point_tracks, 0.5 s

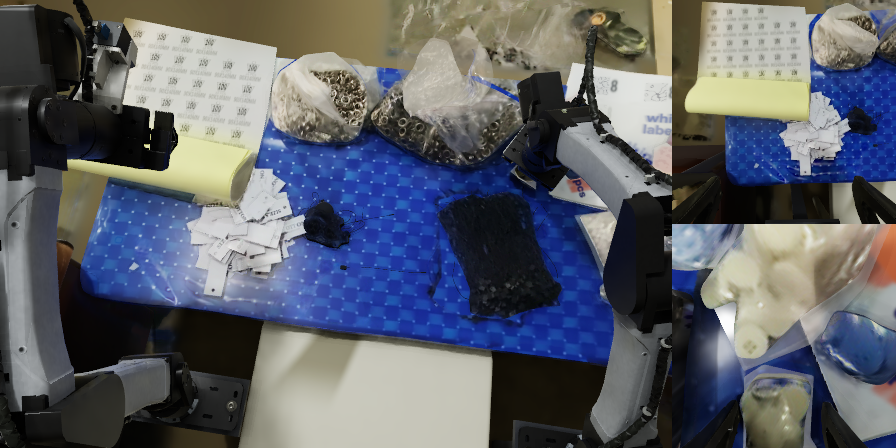R 354 -103 985, 23 10 97, 76 61 -24, 60. L -245 -109 664, 8 -13 99, 99 15 -6, 93. Camera 900, -1 -36 -93
0: (542.3, 151.3, 0.869)
1: (514.6, 153.6, 0.995)
2: (552.1, 179.4, 0.976)
10: (80.2, 130.6, 0.545)
11: (179.1, 140.9, 0.661)
12: (88.6, 127.5, 0.667)

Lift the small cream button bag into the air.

0: (539.8, 153.5, 0.872)
1: (512.0, 155.8, 0.998)
2: (549.7, 181.0, 0.979)
